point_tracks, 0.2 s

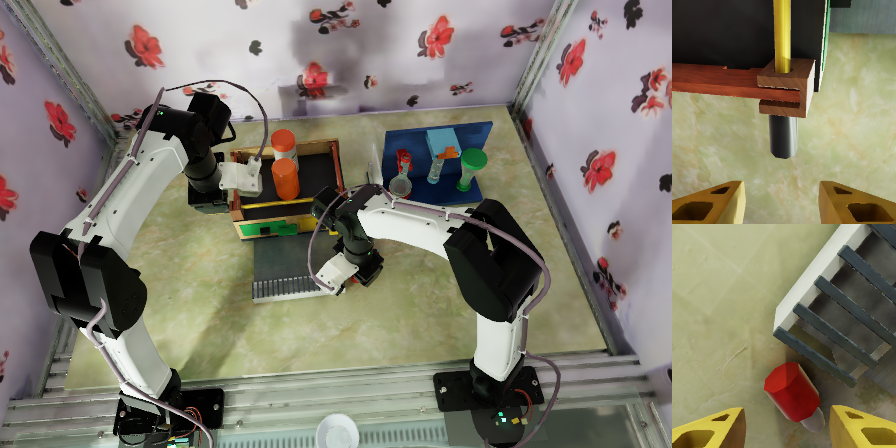R 46 104 876, 2 52 85, -71 -59 38, 35. L -241 -54 812, -6 34 94, 12 94 -33, 32. Camera 841, -2 -52 -85
0: (358.7, 245.3, 0.774)
1: (366.6, 279.9, 0.865)
2: (347.9, 263.6, 0.886)
10: (201.4, 169.4, 0.700)
11: (216.7, 209.2, 0.804)
12: (216.2, 185.4, 0.821)

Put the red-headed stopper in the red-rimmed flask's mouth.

0: (357.3, 247.7, 0.786)
1: (364.4, 280.7, 0.880)
2: (345.8, 264.1, 0.900)
10: (202.3, 169.1, 0.701)
11: (217.8, 208.9, 0.805)
12: (217.2, 184.7, 0.822)
